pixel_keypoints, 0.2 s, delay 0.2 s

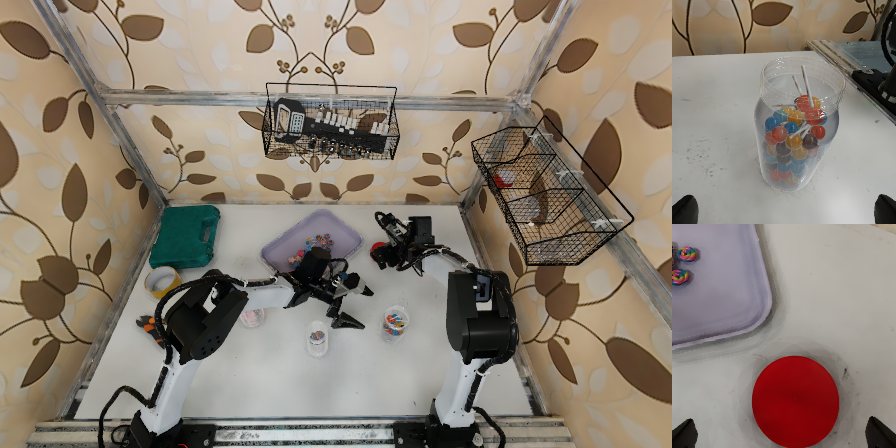R 156 77 961, -40 0 92, 85 -39 36, 92. L 77 227 807, 90 43 0, -32 67 -67, 96. Camera 850, 2 -64 -77

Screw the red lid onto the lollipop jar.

R573538507535545506564522508 L490596494523658487537597487
